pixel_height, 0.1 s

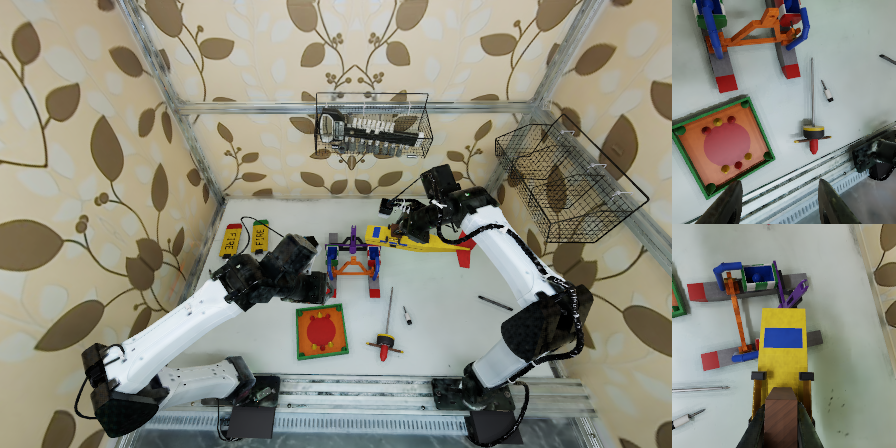R 159 604 481, -48 81 35, 26 -25 93, 16. L -49 619 305, 47 83 29, 88 -41 -24, 48. Camera 871, -2 77 64, 100 2 0

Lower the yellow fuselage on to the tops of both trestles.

R392235281507477503484 L322292263519515496499
